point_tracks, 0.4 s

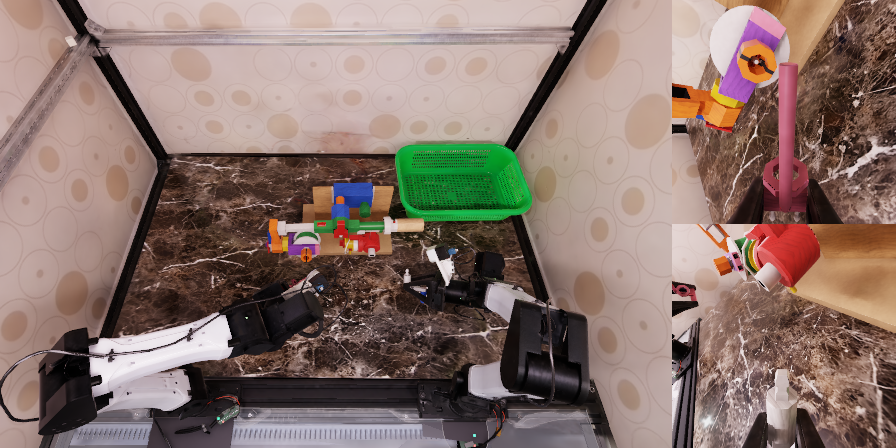R 185 151 879, -90 -9 42, 43 -26 86, 15. L -120 149 815, 0 -29 96, 51 82 25, 25. Camera 912, 0 -53 -85
0: (461.1, 293.0, 0.828)
1: (408.5, 287.7, 0.864)
2: (412.0, 281.8, 0.894)
10: (275.4, 316.9, 0.701)
11: (289.2, 296.2, 0.821)
12: (278.6, 281.0, 0.810)

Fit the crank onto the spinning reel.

0: (450.2, 295.5, 0.836)
1: (398.9, 293.9, 0.872)
2: (400.5, 290.6, 0.890)
10: (295.7, 322.8, 0.714)
11: (307.5, 290.5, 0.825)
12: (303.8, 283.9, 0.818)
